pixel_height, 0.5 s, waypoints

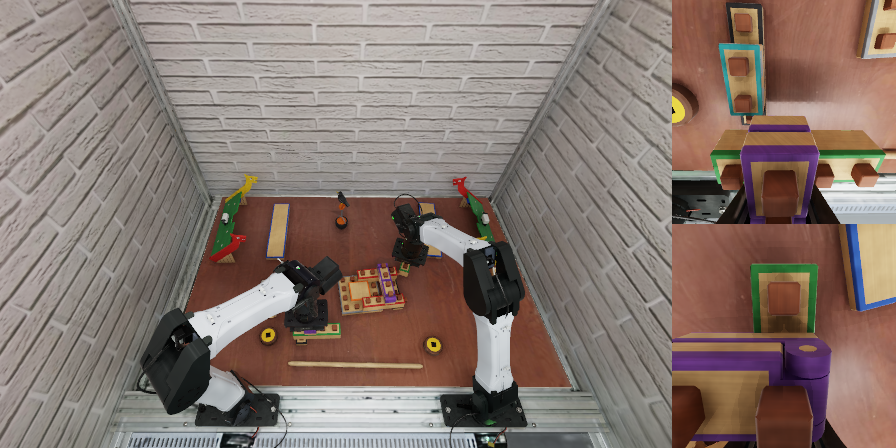R 238 860 540, 7 98 17, 94 0 -35, 31. L -65 785 293, 3 100 -1, 100 -3 3, 31. Camera 903, 0 78 63, 100 0 0

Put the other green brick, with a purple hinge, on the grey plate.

R410252101501501500469 L311328104500500500469
